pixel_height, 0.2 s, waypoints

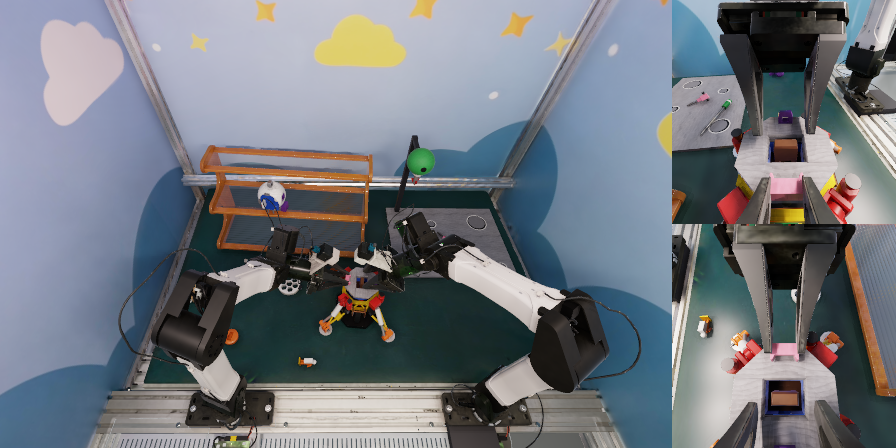R 97 706 406, -70 71 8, 10 -1 100, 40. L 36 716 411, 97 23 -9, -9 0 -100, 24. Camera 882, 2 77 64, 100 -2 0

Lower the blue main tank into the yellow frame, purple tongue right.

R367279173499501501499 L344278166500500500486
